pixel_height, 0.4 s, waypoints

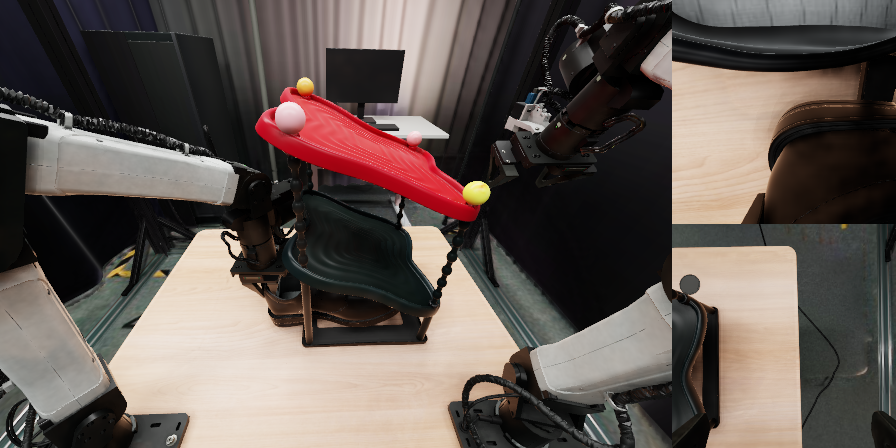R 337 190 414, 0 89 46, 100 -2 3, 94. L -129 413 335, 6 100 -4, 100 -6 -4, 21. Camera 487, 1 58 82, 100 -2 0

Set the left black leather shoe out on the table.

R517182297 L272289081501501495479
